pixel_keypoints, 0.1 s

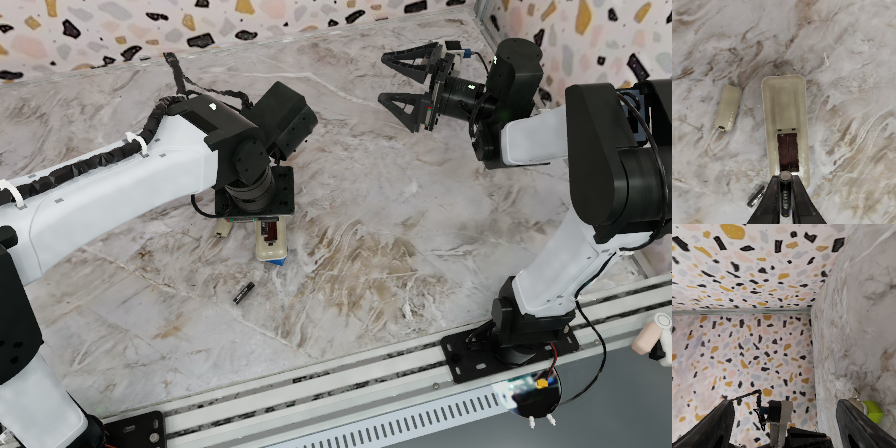R 79 -220 713, -93 -32 21, 1 52 86, 74. L -108 -23 691, -3 22 97, 100 -4 4, 9. Camera 698, 0 -50 -86

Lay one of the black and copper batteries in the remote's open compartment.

R628316500554246497549321503 L418437523436468520422471520
